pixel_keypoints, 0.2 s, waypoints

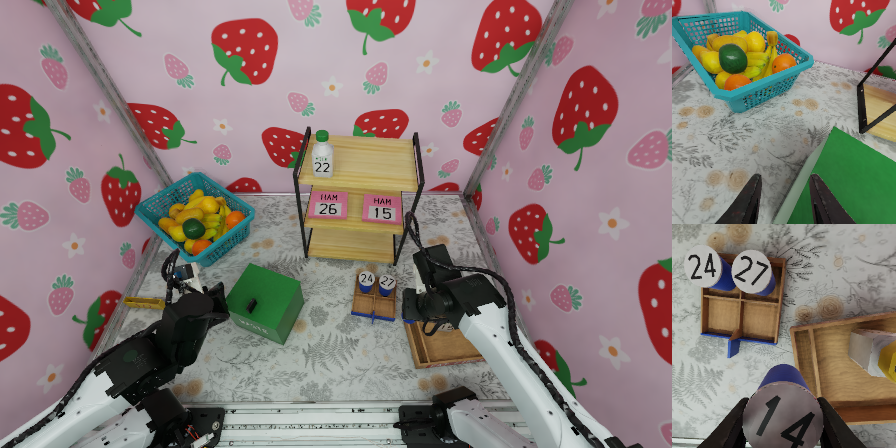R 189 203 673, -8 36 93, 99 10 4, 46. L -292 152 664, -10 -39 91, 97 -24 1, 34. Camera 791, 0 -63 -77

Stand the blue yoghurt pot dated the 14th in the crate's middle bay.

R609637491586645491594647486 L356644505381586508356600500
